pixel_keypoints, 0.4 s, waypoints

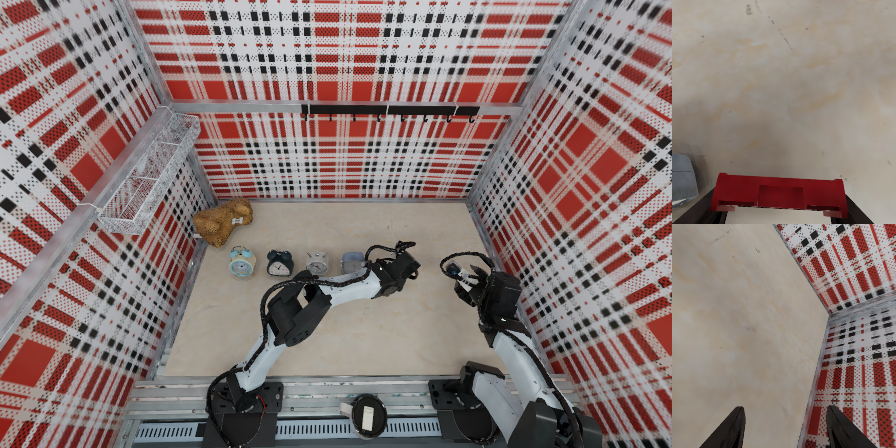R 408 156 858, 3 -38 92, 60 -73 -32, 54. L 182 158 932, 22 -3 97, 91 37 -20, 62. Camera 888, 2 -64 -77

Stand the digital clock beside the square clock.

R648608521627589523649566516 L557584564556558561544558543
